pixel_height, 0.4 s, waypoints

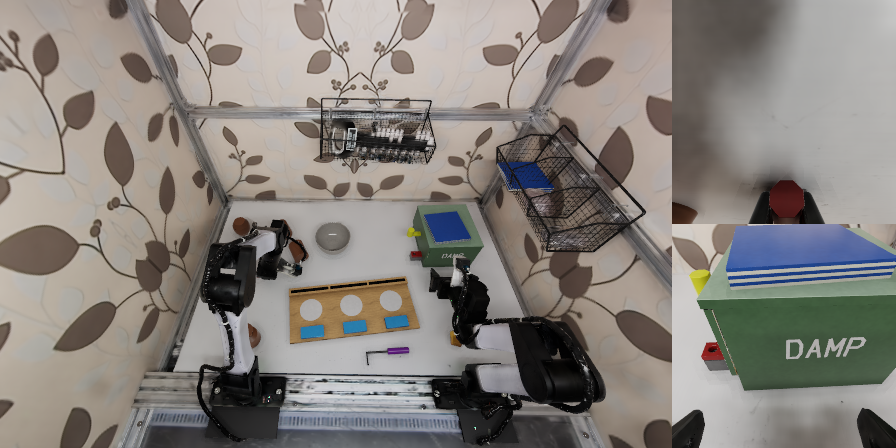R 360 808 453, 3 33 94, 100 1 -3, 93. L -259 882 488, -33 94 3, -2 2 -100, 16. Camera 898, -1 77 63, 100 1 0

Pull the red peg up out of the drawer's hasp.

R448272091 L265276015498500500495
